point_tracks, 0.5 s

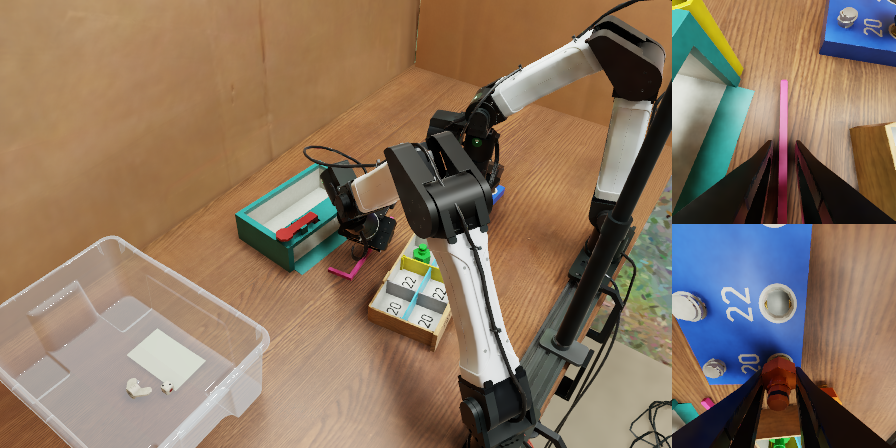R 273 -29 1149, -1 77 64, 77 42 -48, 30. L 86 27 1124, 30 23 93, 88 32 -36, 24. Camera 779, 0 -75 -66
0: (474.0, 163.4, 1.071)
1: (453.9, 205.9, 1.161)
2: (474.5, 215.3, 1.137)
10: (362.6, 223.6, 1.013)
11: (386.7, 240.4, 1.116)
12: (367.5, 233.5, 1.132)

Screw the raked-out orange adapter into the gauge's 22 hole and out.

0: (473.2, 166.5, 1.077)
1: (461.2, 210.4, 1.162)
2: (467.9, 215.2, 1.149)
10: (362.7, 223.7, 1.013)
11: (386.7, 240.4, 1.116)
12: (367.5, 233.6, 1.132)
